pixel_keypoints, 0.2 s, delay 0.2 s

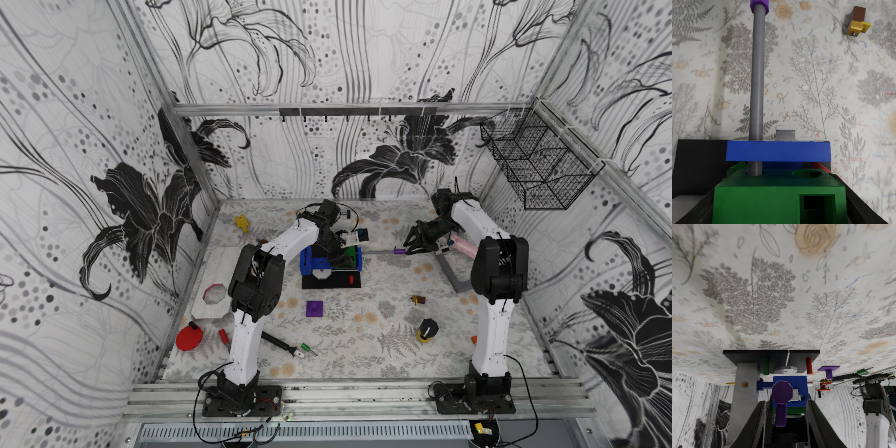R 243 81 951, -60 56 58, 6 75 -66, 32. L 49 111 949, 60 51 62, 3 76 -65, 66. Camera 895, -1 -64 -77

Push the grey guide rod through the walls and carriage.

R596511516566529518570550512 L493524500515558514514541486
